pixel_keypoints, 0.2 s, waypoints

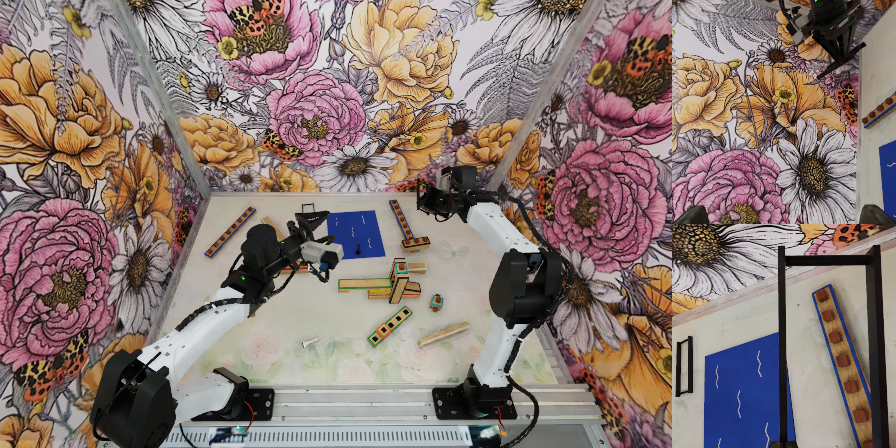R 273 -73 945, -39 -11 92, 84 36 40, 3. L -20 6 716, 75 -48 45, 17 81 57, 70. Camera 866, 1 -64 -77

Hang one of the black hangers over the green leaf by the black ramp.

R602466430568453424570458423 L453533483498520483496475460
